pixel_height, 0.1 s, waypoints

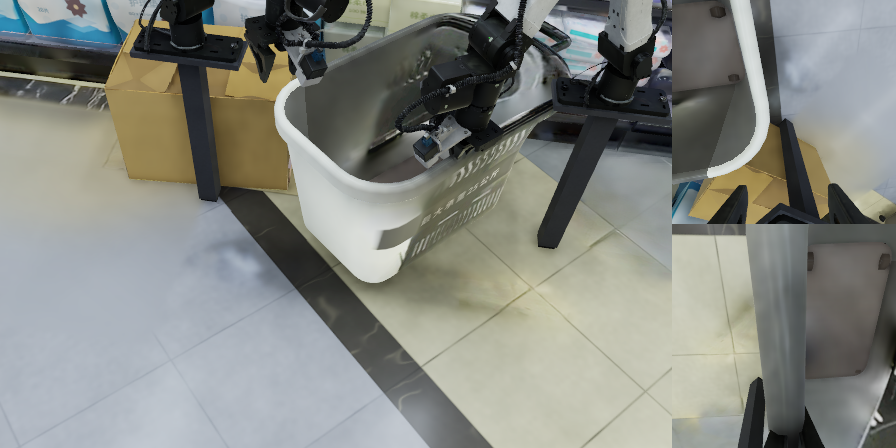R 250 817 849, -6 100 4, -61 -7 79, 5. L -64 685 902, -10 99 -4, -84 -10 -53, 52. Camera 1203, 3 76 64, 100 -4 0

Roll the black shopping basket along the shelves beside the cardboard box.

R438148375503515499497 L279071517501500499501
